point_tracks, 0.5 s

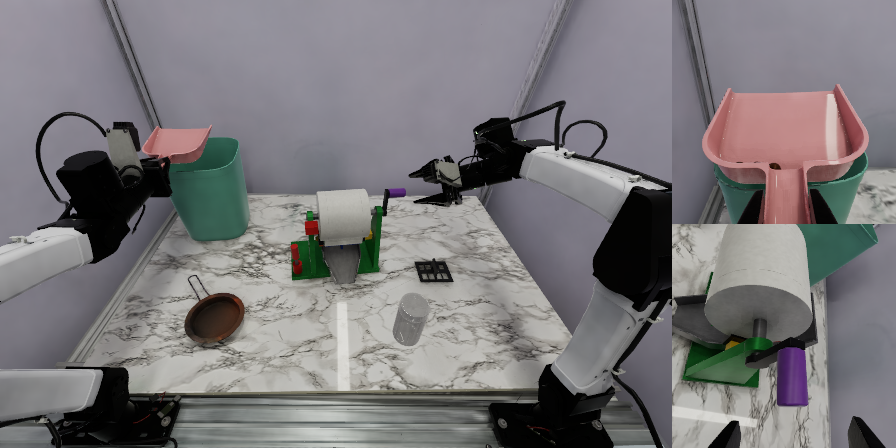R 195 -85 694, -84 18 51, -9 -97 21, 60. L -393 -137 644, 0 -65 76, 100 0 0, 24. Camera 636, 1 -77 -64
0: (471.1, 175.2, 0.632)
1: (419.6, 204.7, 0.685)
2: (414.7, 173.2, 0.702)
10: (130.3, 192.7, 0.552)
11: (169.4, 162.2, 0.643)
12: (149.9, 162.3, 0.644)

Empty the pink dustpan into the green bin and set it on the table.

0: (471.1, 175.2, 0.632)
1: (419.6, 204.8, 0.685)
2: (414.7, 173.2, 0.702)
10: (128.4, 190.6, 0.549)
11: (162.3, 158.6, 0.638)
12: (153.3, 158.5, 0.638)
